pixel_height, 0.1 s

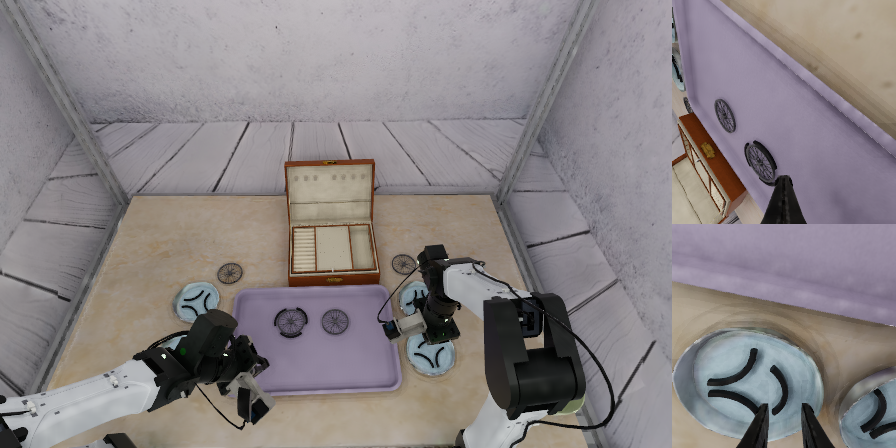R 217 835 398, 1 100 -1, -24 1 97, 25. L -142 805 322, 56 76 34, -65 65 -39, 0. Camera 869, 1 75 66, 100 -1 0

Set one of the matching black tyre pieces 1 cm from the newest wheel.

R427339020500503500499 L264364063
